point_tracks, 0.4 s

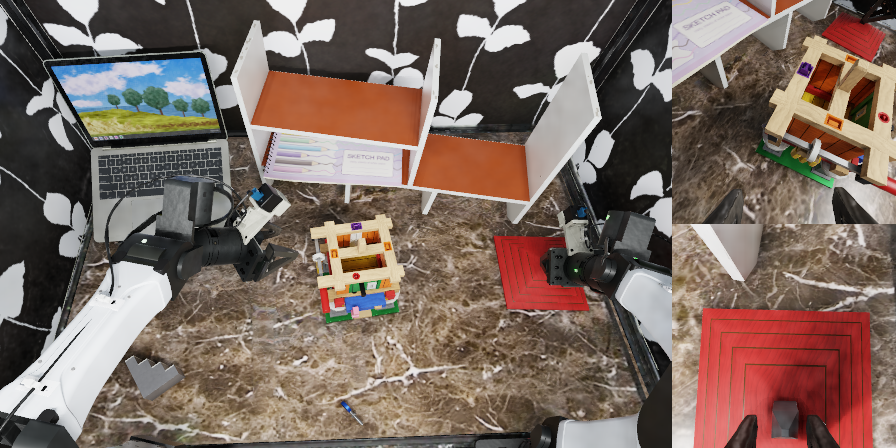R 435 76 823, 0 -3 100, 100 1 0, 33. L -90 32 698, 72 -1 69, 53 65 -54, 58. Camera 818, 1 -49 -87
0: (589.8, 270.4, 0.703)
1: (539.4, 261.8, 0.823)
2: (565.8, 262.1, 0.823)
10: (218.1, 246.4, 0.615)
11: (293.8, 259.1, 0.677)
12: (272.7, 228.0, 0.719)

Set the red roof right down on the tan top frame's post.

0: (587.5, 270.2, 0.712)
1: (538.9, 262.2, 0.832)
2: (564.7, 262.7, 0.832)
10: (218.0, 246.5, 0.615)
11: (293.8, 259.2, 0.677)
12: (272.7, 227.9, 0.720)
